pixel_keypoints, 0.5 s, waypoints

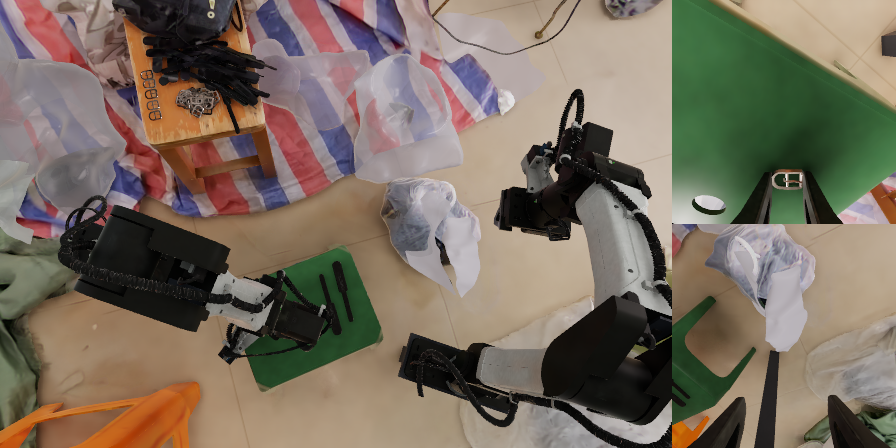R 317 -3 825, -9 21 97, 99 15 6, 58. L -134 169 924, -10 19 98, -78 -63 4, 22. Camera 1239, 9 -20 -98

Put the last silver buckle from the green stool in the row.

R714472500654492500700502500 L430625474428624476437629479
